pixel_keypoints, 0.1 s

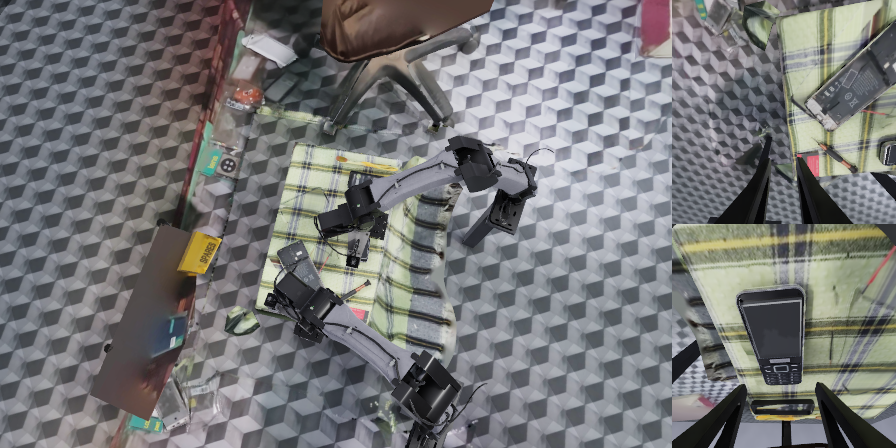R 67 5 1309, 5 15 99, -98 -21 8, 75. L -56 226 1189, -12 27 96, 32 -90 29, 28. Camera 1296, 0 -30 -95

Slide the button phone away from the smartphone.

R526494513542510512509499512 L480635500480626501472659499
